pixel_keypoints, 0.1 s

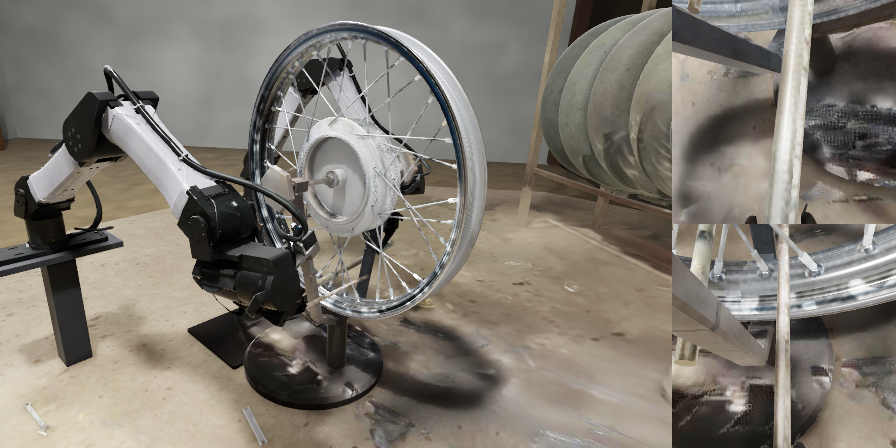R -63 133 716, 48 37 79, 73 33 -60, 7. L 87 57 982, -15 88 -45, -75 19 63, 16. Camera 593, 3 -95 -33

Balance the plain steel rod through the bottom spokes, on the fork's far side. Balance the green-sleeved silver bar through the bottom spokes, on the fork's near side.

R420601510460624507469633513 L542471495533539485540537495
